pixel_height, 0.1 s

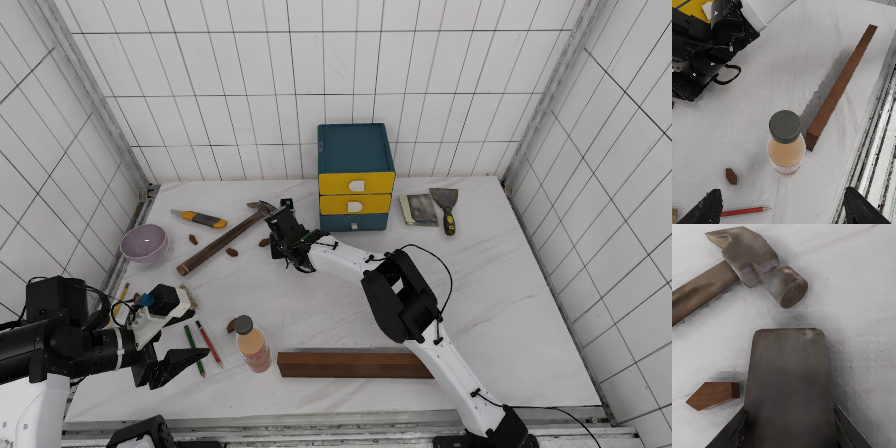R -139 788 601, -29 69 66, 95 15 26, 47. L -231 562 238, 70 57 43, 52 1 -86, 72. Camera 805, 0 77 64, 100 0 0

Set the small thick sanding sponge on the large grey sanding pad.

R285233054497499499454 L194334244500500500499
